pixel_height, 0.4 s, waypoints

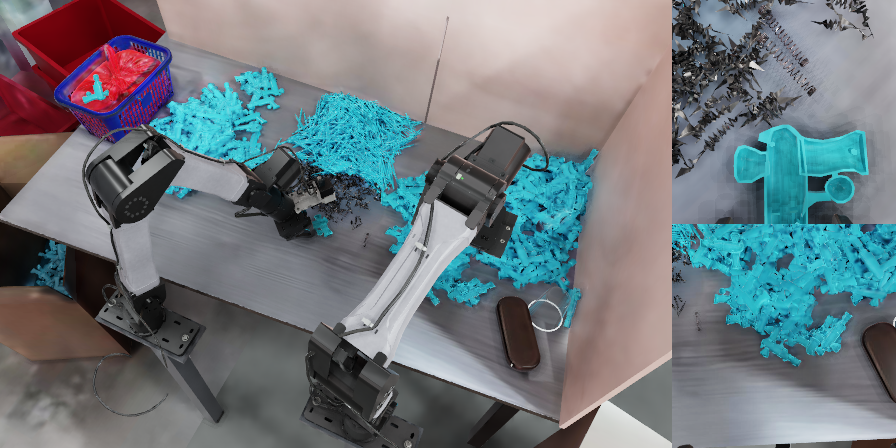R 197 692 468, 17 89 43, 91 3 -42, 92. L -66 986 667, 47 87 18, 37 -1 -93, 47. Camera 1001, 0 83 56, 100 0 0

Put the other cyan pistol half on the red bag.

R461225309 L305226011500500502464
